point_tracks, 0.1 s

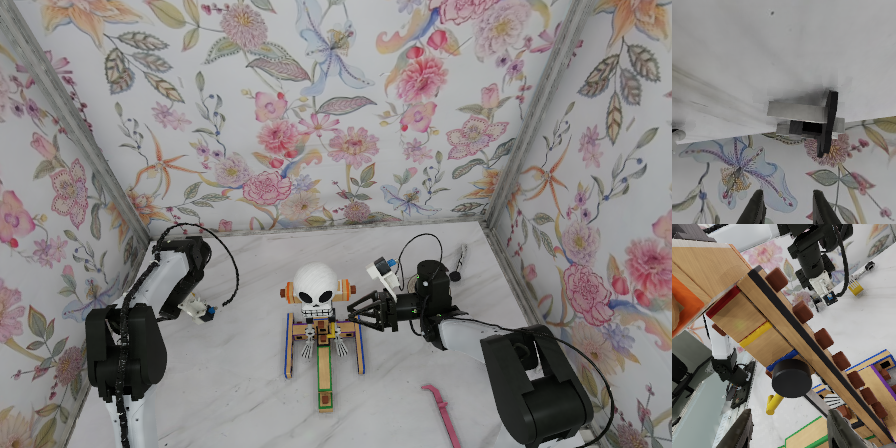R 37 193 764, -99 11 1, 0 -12 99, 46. L -447 224 876, -64 61 45, 4 62 -78, 31. Camera 866, -2 -70 -72
0: (408.0, 306.8, 0.762)
1: (353.8, 318.6, 0.731)
2: (352.4, 307.3, 0.797)
10: (178.2, 288.1, 0.822)
11: (153.3, 322.3, 0.856)
12: (160.7, 305.4, 0.896)

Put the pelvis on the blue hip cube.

10: (176.1, 293.9, 0.820)
11: (148.1, 330.1, 0.844)
12: (156.0, 313.8, 0.887)
